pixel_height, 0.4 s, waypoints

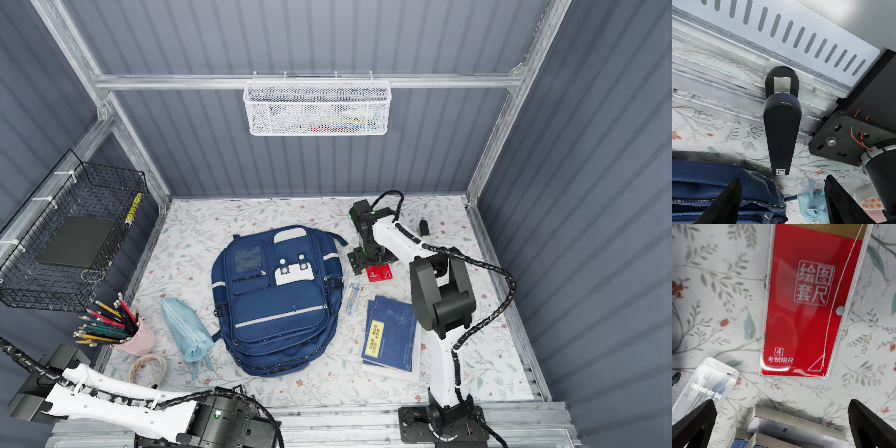R 101 828 513, 9 99 14, 94 -12 30, 92. L -222 811 113, -9 98 19, -91 -1 -41, 59. Camera 903, -1 78 63, 100 1 0

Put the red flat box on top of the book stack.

R376250057503514515501 L239421092500500500499
